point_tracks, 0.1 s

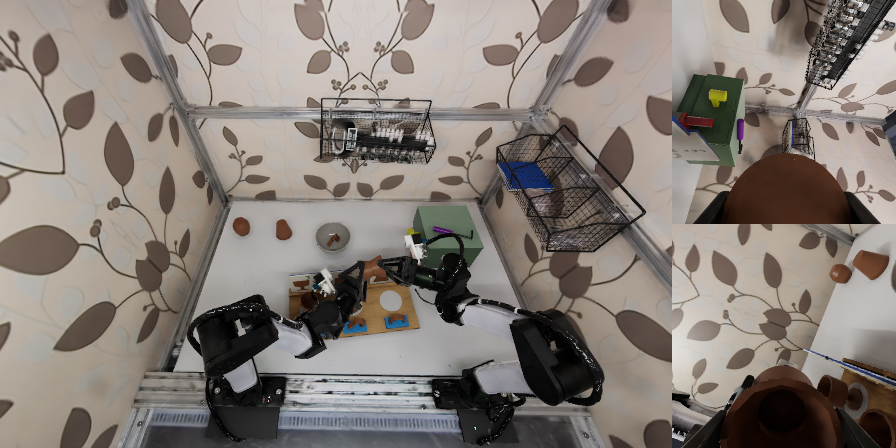R 130 117 782, -95 -24 22, 13 32 94, 63. L 73 134 783, 49 -73 48, -20 -63 -75, 63. Camera 898, -1 -63 -77
0: (425.5, 277.7, 0.756)
1: (382.6, 262.8, 0.743)
2: (382.0, 268.2, 0.821)
10: (341.4, 308.6, 0.726)
11: (360.0, 263.8, 0.752)
12: (363.9, 278.7, 0.814)

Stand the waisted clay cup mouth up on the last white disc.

0: (425.6, 278.0, 0.755)
1: (382.6, 263.4, 0.745)
2: (382.0, 268.3, 0.817)
10: (341.0, 308.5, 0.726)
11: (359.5, 262.0, 0.746)
12: (364.3, 280.5, 0.822)
